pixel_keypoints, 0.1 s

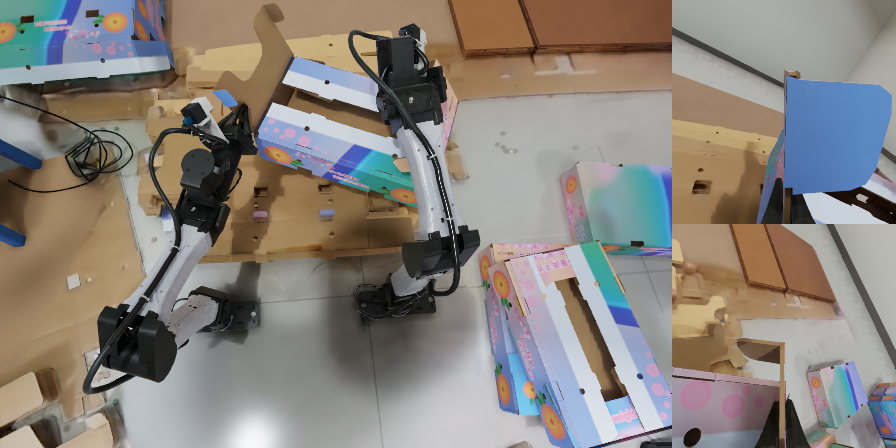R 207 -292 783, 60 -43 68, 75 1 -66, 3. L -194 -235 783, 25 -93 26, 84 8 -53, 3. Camera 1017, 3 -36 -93

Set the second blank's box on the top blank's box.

R585320486609307484617304489 L396408490421332494415332491
